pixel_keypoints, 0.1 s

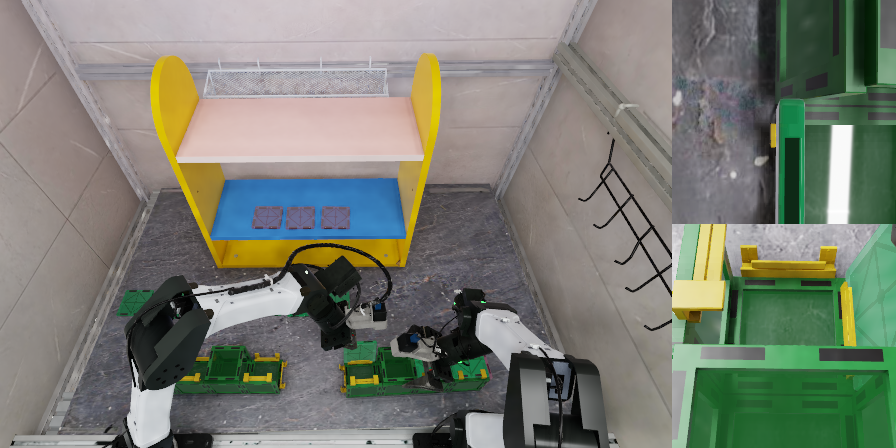R 147 304 801, -74 47 49, -6 -77 64, 81. L 36 269 833, 46 69 56, 5 61 -79, 6. Camera 888, -1 -64 -77

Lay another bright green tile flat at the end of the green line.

R618689506576749517569688507 L492628486520677490520666484
